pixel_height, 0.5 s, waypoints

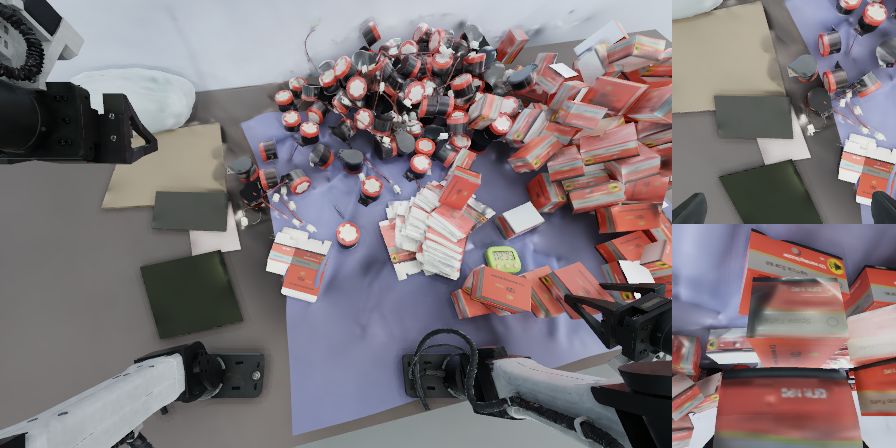R 407 424 66, -24 77 60, -94 -1 -35, 51. L -277 244 220, 0 87 50, 100 0 0, 94. Camera 561, 0 91 41, 100 0 0

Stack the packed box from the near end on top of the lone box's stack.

R577292133509500502495 L109143317
